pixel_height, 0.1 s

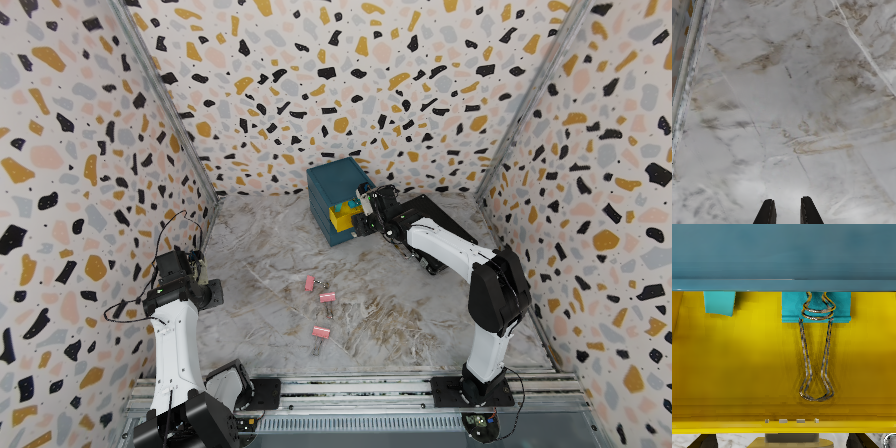R 85 682 583, -32 68 66, 90 0 43, 65. L -349 714 335, -12 89 44, 96 0 27, 11. Camera 877, 0 77 64, 100 1 0

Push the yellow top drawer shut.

R358210199502500500501 L210296163500500500499
